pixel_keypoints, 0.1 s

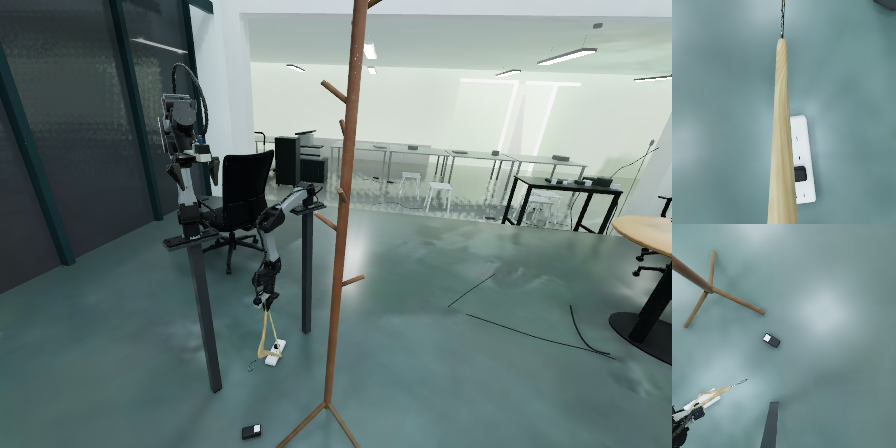R -407 -119 857, 28 96 4, -70 23 -68, 93. L -360 439 1483, -14 98 11, -94 -17 30, 12. Camera 1417, 5 -92 -38

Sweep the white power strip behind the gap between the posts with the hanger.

R353383500 L431591508426623506429625509
